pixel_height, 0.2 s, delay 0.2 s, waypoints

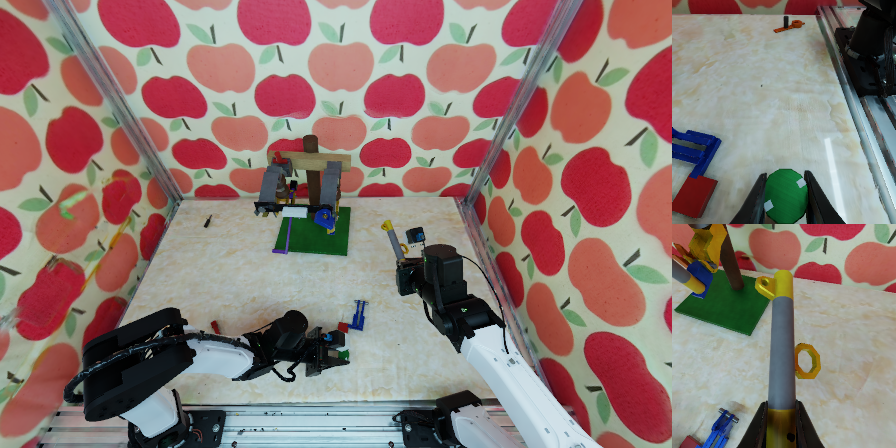R 166 596 374, -20 56 80, 97 0 24, 20. L 14 749 202, 87 49 2, 2 0 -100, 28. Camera 798, 0 76 65, 100 0 0

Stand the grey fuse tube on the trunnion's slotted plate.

R404263203501500500480 L342357041499501502472
